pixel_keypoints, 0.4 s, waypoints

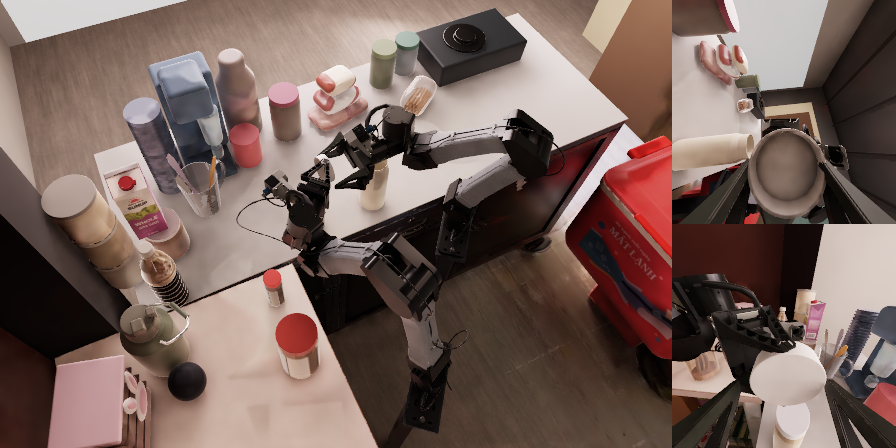R -13 -125 1206, -89 40 -23, -46 -80 38, 87. L -27 -120 1193, 33 -84 44, 5 -45 -89, 66. Camera 1209, 0 -53 -85

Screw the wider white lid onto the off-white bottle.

R537388495500439497483393492 L470487500489408503488435497
